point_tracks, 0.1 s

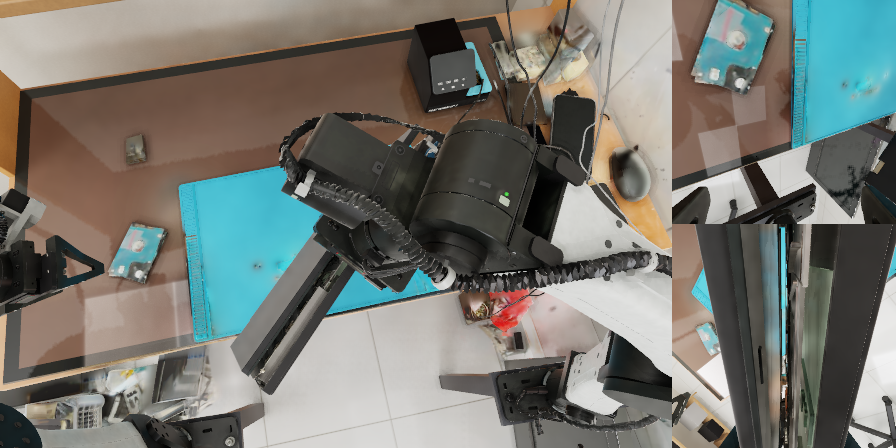R 14 22 477, -27 15 95, 78 61 13, 38. L -367 76 593, 47 13 87, 85 -33 -41, 93. Camera 750, 0 -33 -94
0: (390.6, 229.2, 0.363)
1: (328.6, 228.1, 0.473)
2: (368.7, 259.1, 0.481)
10: (-32.5, 276.5, 0.488)
11: (98.3, 266.6, 0.569)
12: (50.1, 289.0, 0.616)

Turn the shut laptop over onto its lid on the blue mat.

0: (389.1, 229.2, 0.366)
1: (342.4, 238.4, 0.479)
2: (356.2, 249.1, 0.482)
10: (-32.4, 276.6, 0.488)
11: (98.4, 266.8, 0.569)
12: (49.9, 289.2, 0.616)
